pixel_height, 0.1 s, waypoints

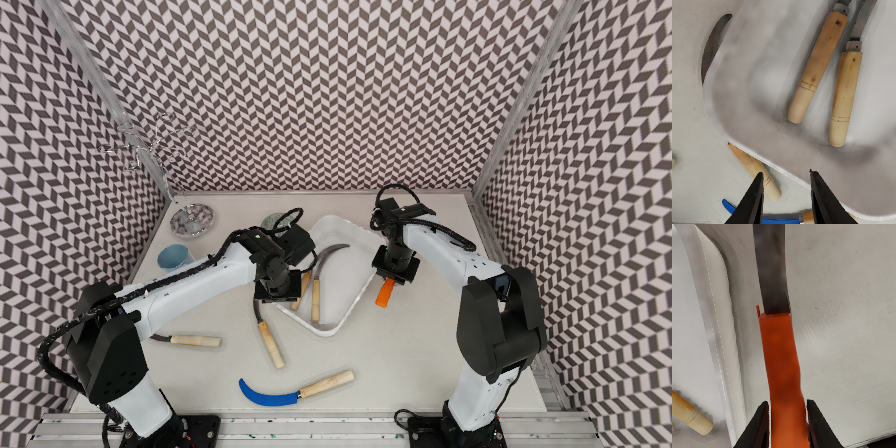R 137 683 366, 0 100 1, 89 0 -45, 25. L -137 677 319, -1 99 14, 100 1 6, 33. Camera 798, -1 78 63, 100 1 0

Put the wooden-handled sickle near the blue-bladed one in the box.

R371279124499484500475 L273309125501482501499
